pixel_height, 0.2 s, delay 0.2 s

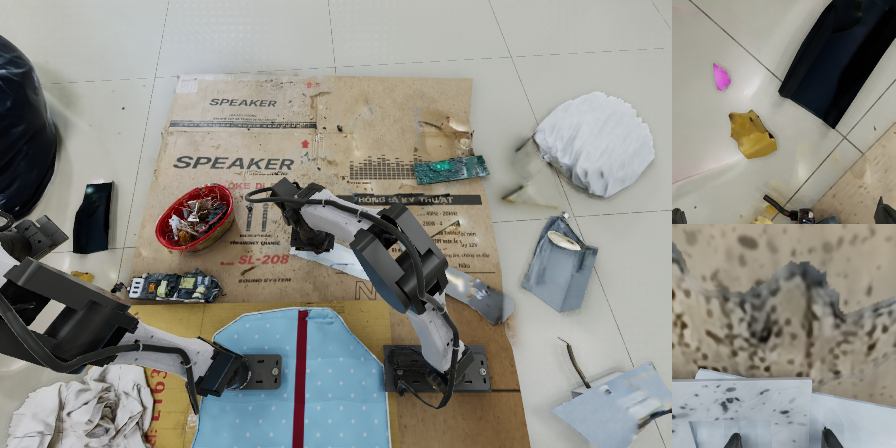R -60 818 294, 0 100 2, 100 0 -5, 37. L -614 657 227, -29 91 29, 70 0 71, 91. Camera 834, -1 92 40, 100 1 0

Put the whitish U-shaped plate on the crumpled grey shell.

R316248014499500499474 L040251177500500500499
